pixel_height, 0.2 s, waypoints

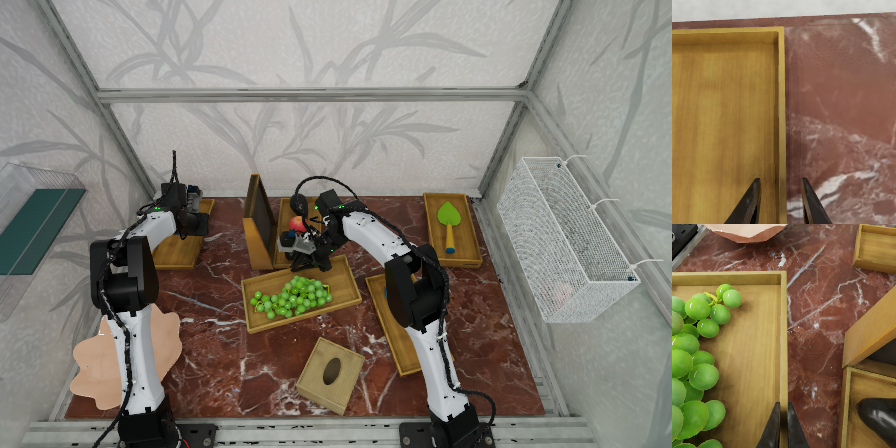R -108 769 496, -74 64 -22, -28 1 96, 5. L -425 846 702, 1 81 58, 100 0 -1, 29. Camera 886, 0 77 64, 100 0 0

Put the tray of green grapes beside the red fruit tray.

R318249147501527506495 L203230019497499499499
